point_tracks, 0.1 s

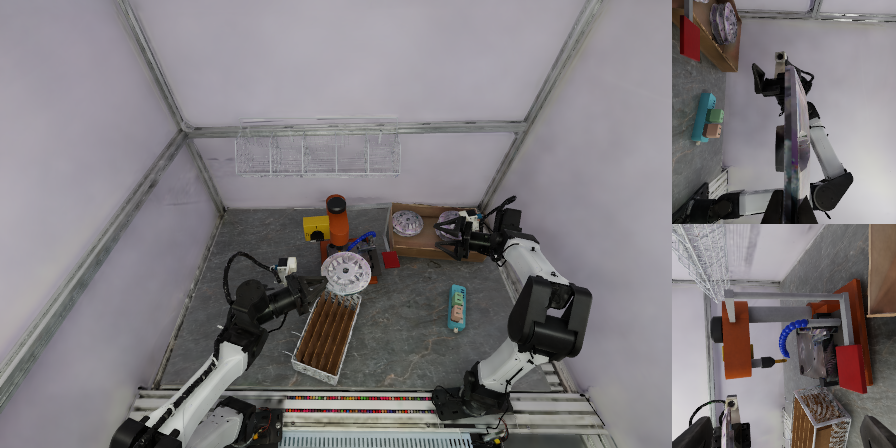R 317 36 843, -85 -15 50, 29 67 68, 85. L -28 147 692, 89 -35 31, -1 -68 -73, 6. Camera 882, -2 -66 -75
0: (482.8, 242.8, 0.782)
1: (438.5, 224.3, 0.807)
2: (439.6, 246.3, 0.879)
10: (279.7, 302.9, 0.655)
11: (324.5, 279.4, 0.682)
12: (325.0, 284.8, 0.701)

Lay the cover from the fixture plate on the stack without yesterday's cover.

0: (473.2, 256.2, 0.757)
1: (429.3, 237.2, 0.761)
2: (426.6, 259.6, 0.837)
10: (279.8, 302.9, 0.655)
11: (324.7, 280.1, 0.684)
12: (325.0, 284.3, 0.699)
